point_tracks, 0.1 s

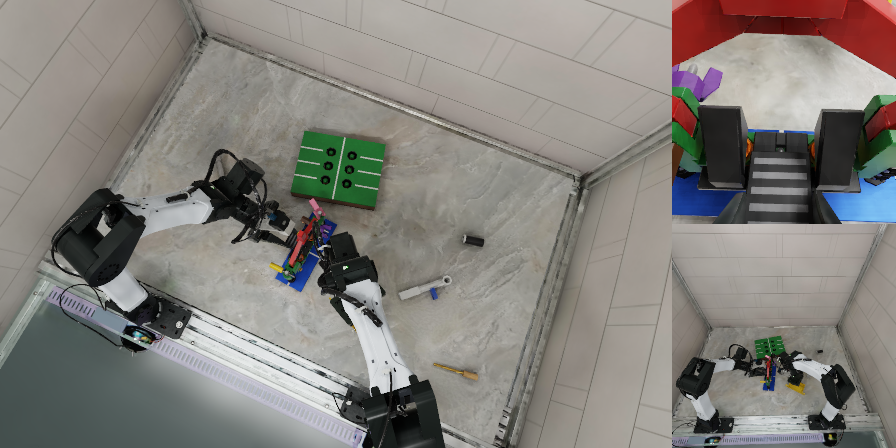R 57 185 909, 14 38 91, -77 63 -14, 3. L -110 35 971, 76 50 40, -44 86 -25, 35. Camera 1012, 0 -26 -97
0: (356.2, 294.1, 0.800)
1: (365.1, 302.8, 0.911)
2: (357.4, 309.5, 0.908)
10: (247.9, 213.1, 0.923)
11: (284.9, 248.8, 0.965)
12: (295.6, 228.6, 0.978)

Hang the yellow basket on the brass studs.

0: (356.4, 281.7, 0.801)
1: (360.9, 295.7, 0.910)
2: (352.5, 298.7, 0.908)
10: (247.9, 213.0, 0.923)
11: (288.4, 242.2, 0.969)
12: (292.2, 235.0, 0.974)
